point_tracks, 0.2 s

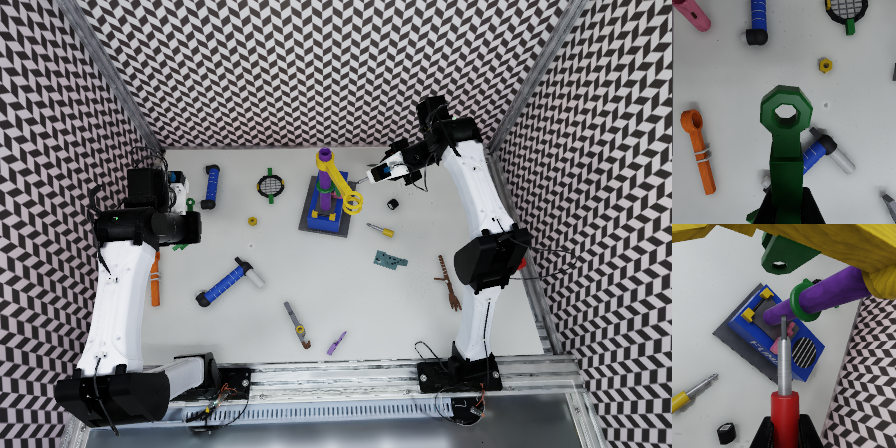R 105 -124 866, -67 23 70, -41 -91 -9, 15. L -327 11 788, -3 3 100, 100 -2 3, 14. Camera 943, 2 -49 -87
0: (419.8, 155.6, 0.782)
1: (381.5, 180.0, 0.868)
2: (375.9, 166.8, 0.865)
10: (165.4, 227.6, 0.668)
11: (197.4, 228.6, 0.788)
12: (182.1, 228.9, 0.787)

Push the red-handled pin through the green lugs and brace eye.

0: (420.2, 156.7, 0.780)
1: (380.3, 178.8, 0.863)
2: (377.1, 171.3, 0.862)
10: (165.4, 227.7, 0.668)
11: (194.3, 228.7, 0.788)
12: (185.2, 228.9, 0.787)
